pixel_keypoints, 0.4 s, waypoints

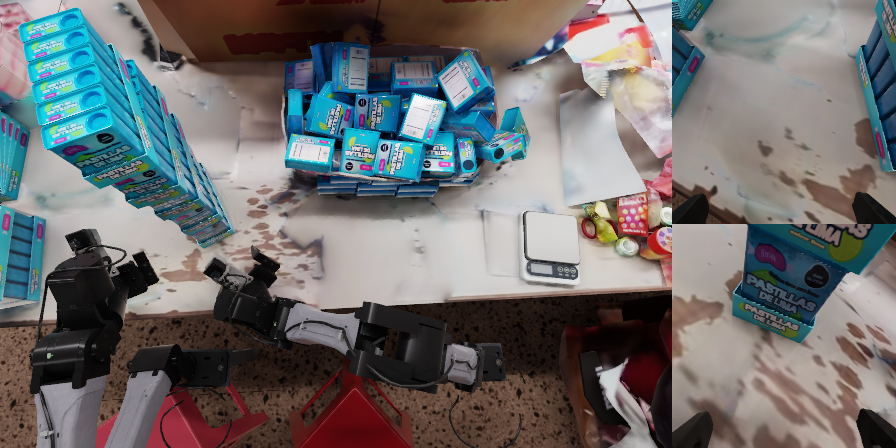R -220 94 798, -47 -52 71, 68 -73 -8, 92. L -433 83 678, -42 -36 84, 88 -37 28, 91. Camera 844, -1 -31 -95

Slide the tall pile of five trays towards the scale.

R404605524365568488406525509 L242605453291538464230582475
